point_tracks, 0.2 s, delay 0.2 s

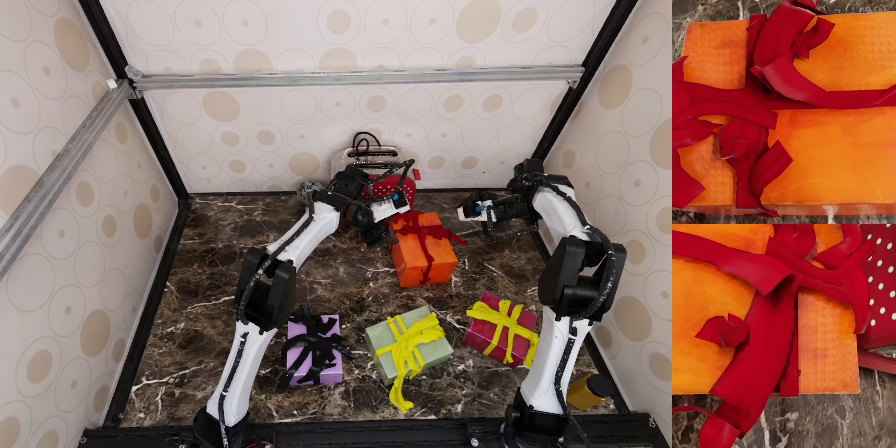R 343 -8 944, -65 24 72, -13 -97 21, 71. L 144 15 929, 76 29 58, 14 80 -59, 70. Camera 877, 0 -64 -77
0: (509.0, 208.7, 0.857)
1: (467.5, 237.4, 0.935)
2: (460.6, 204.7, 0.953)
10: (357.5, 216.0, 0.860)
11: (394.8, 244.0, 0.903)
12: (386.8, 216.3, 0.956)

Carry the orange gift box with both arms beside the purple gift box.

0: (499.7, 216.9, 0.894)
1: (460.3, 243.7, 0.970)
2: (453.8, 212.4, 0.989)
10: (354.9, 222.6, 0.892)
11: (390.7, 249.6, 0.935)
12: (383.3, 222.8, 0.988)
